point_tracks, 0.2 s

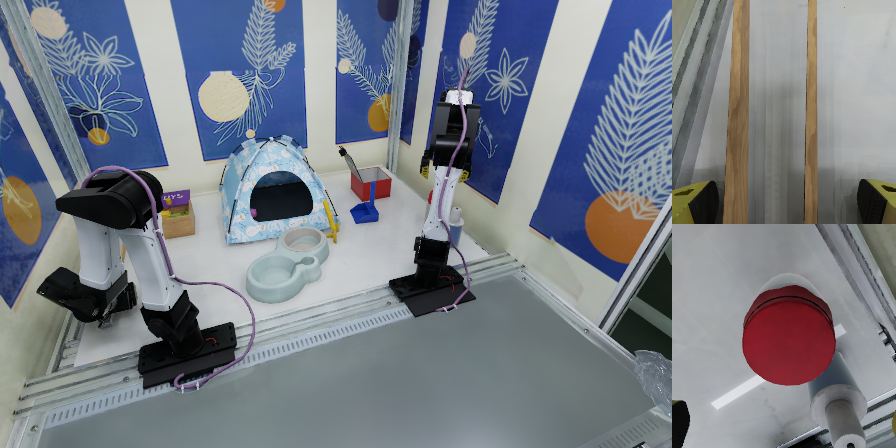R 336 -142 1102, 2 80 60, 97 14 -22, 92. L -578 186 906, -36 5 93, 92 -14 36, 64. Camera 670, 0 -84 -55
0: (449.9, 142.7, 1.029)
1: (424.9, 176.6, 1.114)
2: (461.9, 180.7, 1.089)
10: (99.2, 303.4, 0.794)
11: (130.3, 292.5, 0.921)
12: (92.7, 299.7, 0.891)

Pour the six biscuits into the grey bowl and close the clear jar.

0: (449.5, 144.5, 1.036)
1: (424.8, 177.9, 1.122)
2: (461.7, 181.8, 1.097)
10: (99.5, 302.2, 0.791)
11: (131.6, 291.4, 0.918)
12: (94.0, 299.3, 0.889)
